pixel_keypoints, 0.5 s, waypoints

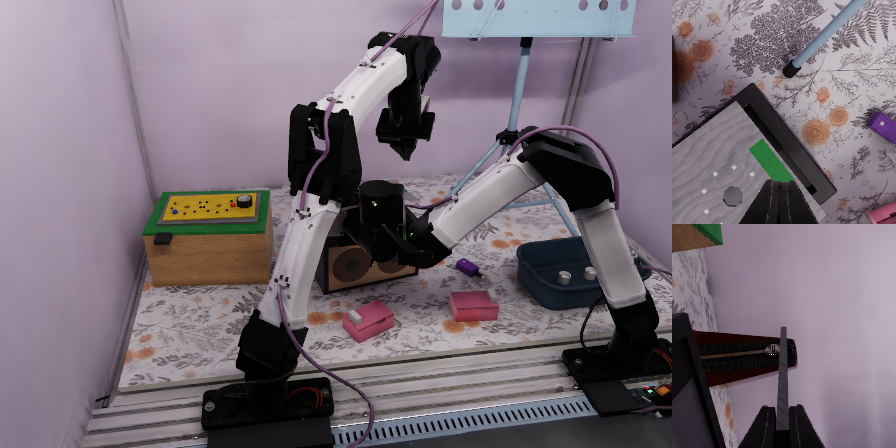R -1 -45 1006, -42 -43 80, 11 -90 -43, 4. L 142 -139 1053, 14 57 81, 95 15 -27, 0. Camera 688, 1 -85 -52

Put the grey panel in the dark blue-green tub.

R623458497592463513590450520 L527340515542404520507414502
